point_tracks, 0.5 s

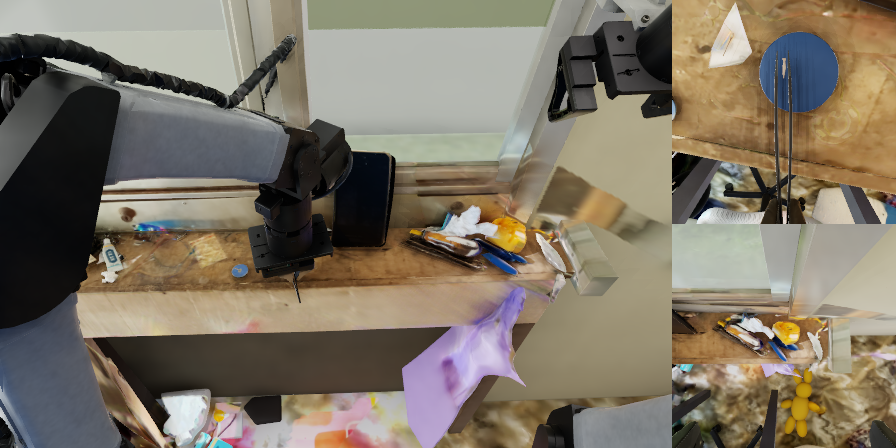R 267 -114 423, 0 24 97, 100 -4 1, 93. L -62 72 616, -4 59 81, 96 -20 19, 7. Camera 539, 0 -68 -73
0: (706.4, 25.1, 0.307)
1: (547.9, 111.5, 0.423)
2: (660.9, 107.0, 0.424)
10: (288.6, 224.5, 0.520)
11: (302.3, 271.5, 0.619)
12: (283.9, 275.6, 0.614)

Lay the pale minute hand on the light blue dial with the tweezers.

0: (706.4, 25.0, 0.307)
1: (547.8, 111.5, 0.423)
2: (660.7, 107.0, 0.424)
10: (288.7, 227.4, 0.524)
11: (302.4, 273.3, 0.623)
12: (283.9, 277.4, 0.618)
